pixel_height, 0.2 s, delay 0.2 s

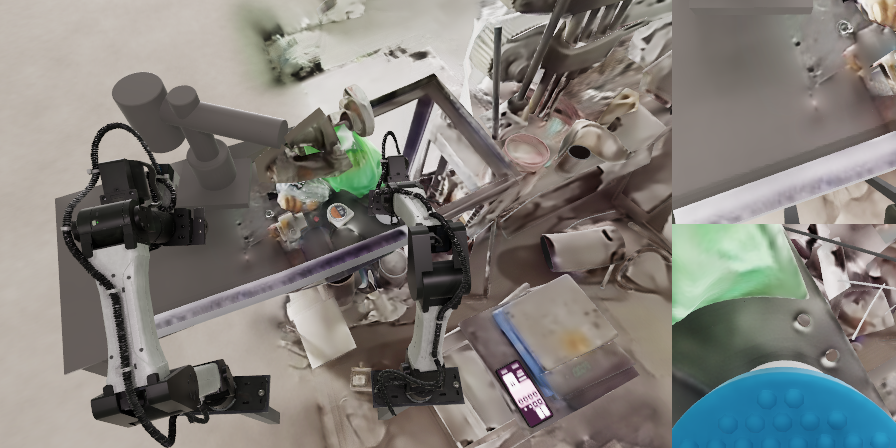R 147 917 592, 3 89 45, 100 0 -7, 78. L -314 665 380, 0 88 48, 100 -2 3, 94. Camera 967, -1 86 50, 100 1 0

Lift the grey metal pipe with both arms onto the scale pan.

R390207048499500500516 L181228302500500500492
